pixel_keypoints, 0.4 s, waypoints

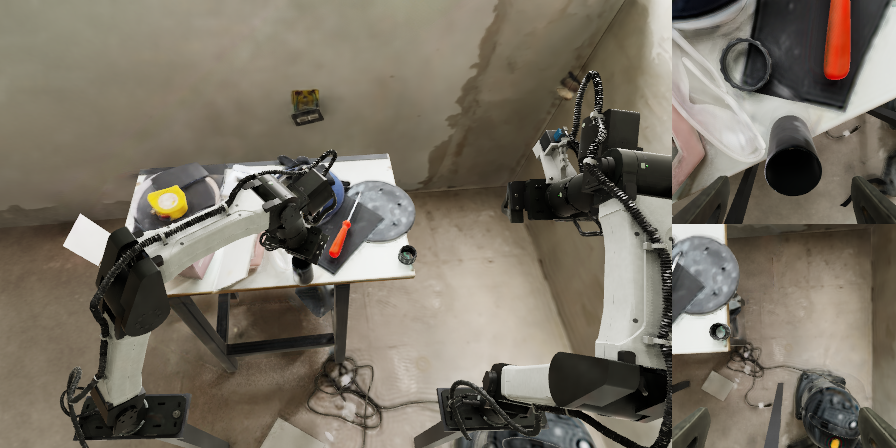R 354 -31 697, -4 10 99, 100 -2 4, 94. L -79 56 863, 8 38 92, 92 33 -22, 78. Camera 863, 1 -56 -83

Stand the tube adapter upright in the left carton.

R738458500 L458529542484567537448546534
